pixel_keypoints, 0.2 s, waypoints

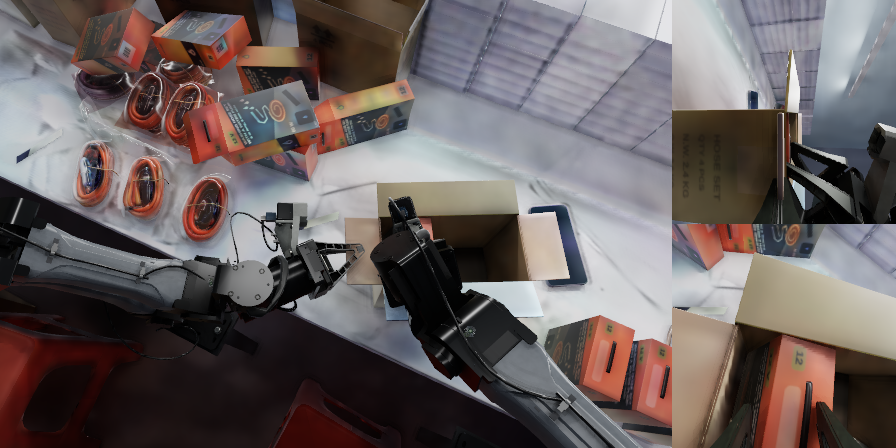R 115 43 657, 2 -36 93, 95 -28 -13, 47. L 31 41 655, 88 -37 28, 14 -36 -92, 2. Camera 805, 0 -36 -93

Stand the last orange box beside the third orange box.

R586603488552555490590532490 L448589500521538503519544497
